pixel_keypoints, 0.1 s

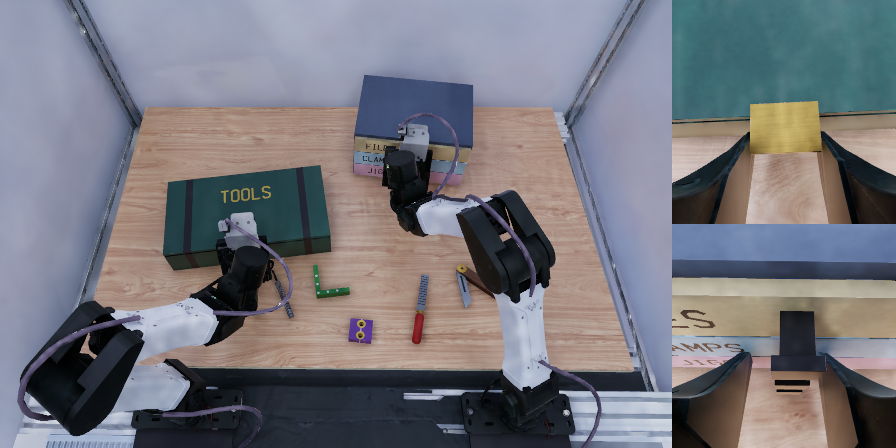R 164 -131 1138, 15 -62 77, 99 11 -11, 48. L -184 63 1023, -11 -56 82, 99 -9 7, 44. Camera 974, -1 -52 -85

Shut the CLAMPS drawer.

R570458502558410500584413502 L411599500425539498400543498
